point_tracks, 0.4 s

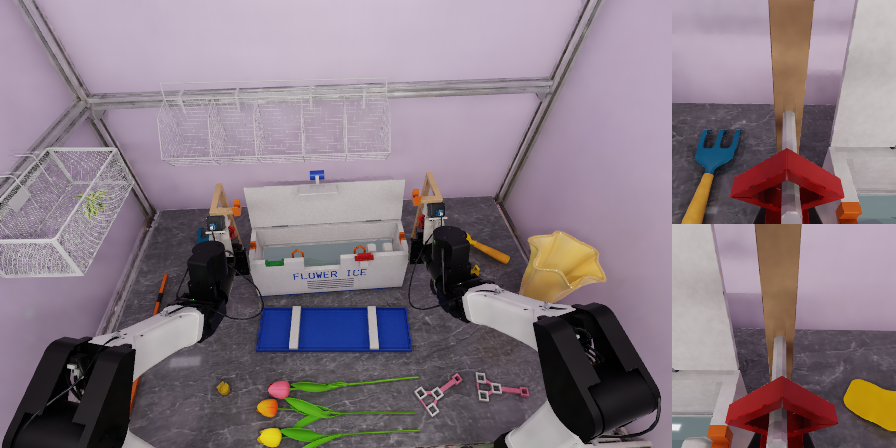R 210 17 838, -7 -50 86, 100 -6 5, 15. L -247 44 818, -6 -50 86, 100 -6 4, 15. Camera 809, -1 -67 -74
0: (438.1, 260.1, 0.735)
1: (414.8, 231.6, 0.838)
2: (428.9, 230.7, 0.839)
10: (221.1, 274.4, 0.715)
11: (239.8, 242.3, 0.819)
12: (225.0, 243.1, 0.817)

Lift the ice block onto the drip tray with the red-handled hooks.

0: (446.6, 285.0, 0.680)
1: (424.2, 251.0, 0.783)
2: (432.8, 250.4, 0.784)
10: (215.5, 300.2, 0.661)
11: (233.2, 262.7, 0.765)
12: (224.1, 263.2, 0.764)
